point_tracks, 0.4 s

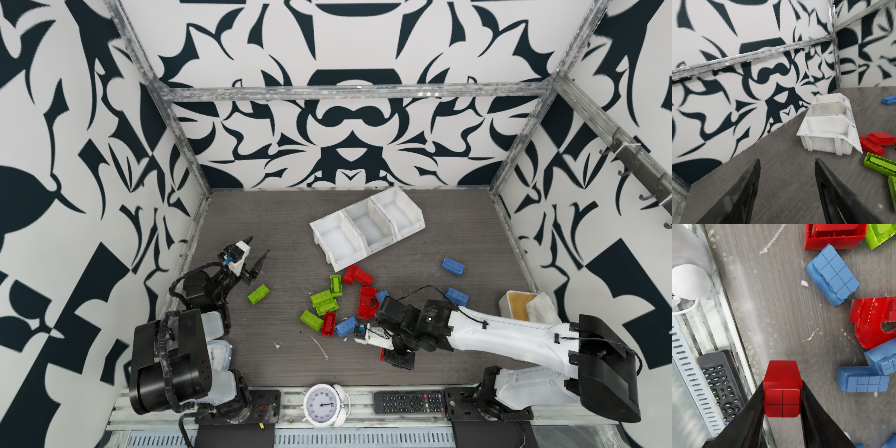R 133 323 764, -23 57 79, 23 -75 62, 31. L -210 62 810, 57 -67 48, 79 60 -10, 57. Camera 884, -1 -61 -79
0: (408.5, 338.7, 0.670)
1: (387.2, 362.2, 0.748)
2: (389.7, 341.8, 0.780)
10: (223.9, 281.1, 0.752)
11: (268.4, 255.8, 0.806)
12: (246.5, 238.4, 0.813)

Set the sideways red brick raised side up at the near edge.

0: (406.6, 339.4, 0.672)
1: (385.5, 358.5, 0.758)
2: (387.8, 342.5, 0.781)
10: (222.4, 279.8, 0.749)
11: (267.9, 255.6, 0.800)
12: (246.5, 236.9, 0.807)
